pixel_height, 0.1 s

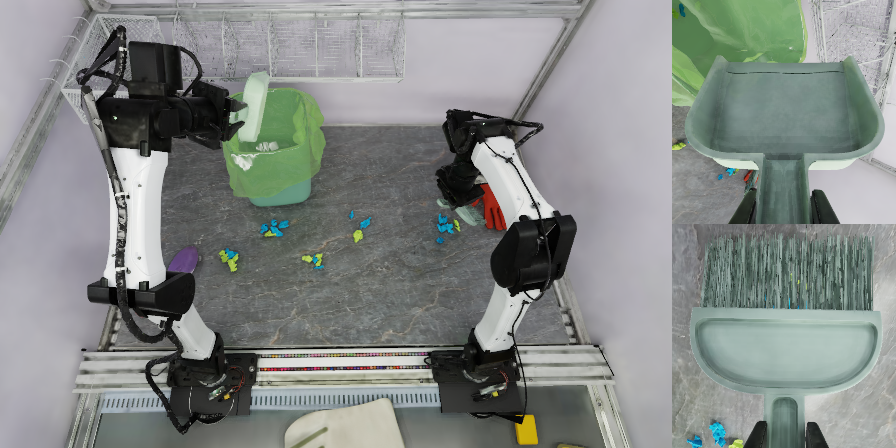R 289 778 486, 6 100 2, 44 -1 -90, 22. L -175 519 513, 44 62 65, 25 -78 58, 26. Camera 935, 1 88 48, 100 -1 0

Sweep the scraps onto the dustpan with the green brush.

R451202157500500500478 L237115422512505501474
